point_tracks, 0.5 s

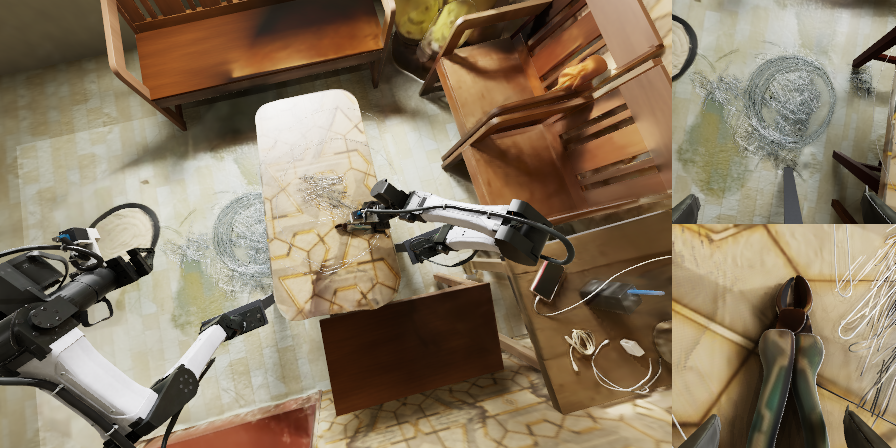R 104 -4 839, -56 31 77, -20 -95 23, 72. L -500 88 558, -17 -31 94, 92 -38 4, 92. Camera 886, 0 -14 -99
0: (388.2, 211.5, 0.747)
1: (367.1, 235.0, 0.828)
2: (361.3, 211.3, 0.850)
10: (89.7, 288.1, 0.446)
11: (153.0, 251.3, 0.560)
12: (109.2, 269.1, 0.556)

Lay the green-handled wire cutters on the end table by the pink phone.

0: (387.4, 212.6, 0.765)
1: (367.0, 235.0, 0.849)
2: (362.1, 212.0, 0.870)
